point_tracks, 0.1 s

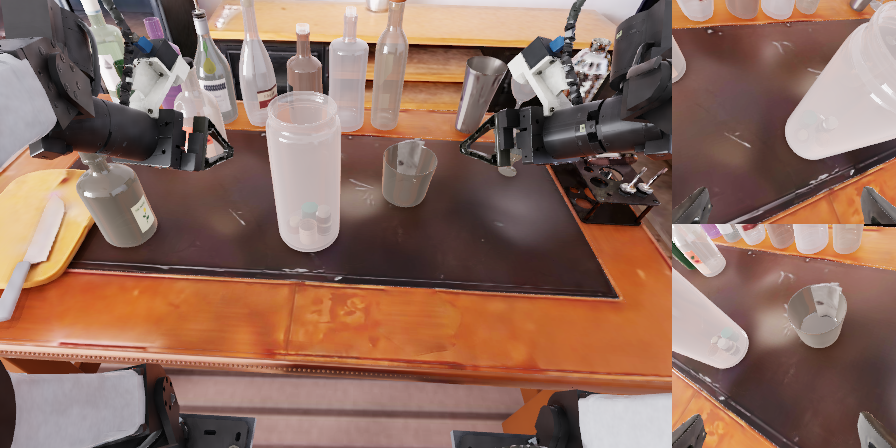R 215 -107 506, -51 -3 86, 86 -12 50, 93. L -189 -102 503, 41 -1 91, 90 13 -41, 93. Camera 531, 2 -68 -74
0: (586.8, 130.0, 0.403)
1: (463.6, 147.4, 0.478)
2: (516.4, 145.9, 0.535)
10: (114.5, 130.6, 0.394)
11: (231.1, 151.8, 0.480)
12: (169.3, 147.9, 0.526)

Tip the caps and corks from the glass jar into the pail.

0: (560.2, 135.0, 0.431)
1: (444.0, 145.3, 0.487)
2: (486.8, 138.4, 0.556)
10: (122.3, 136.0, 0.413)
11: (237.8, 146.8, 0.486)
12: (183.8, 136.5, 0.542)
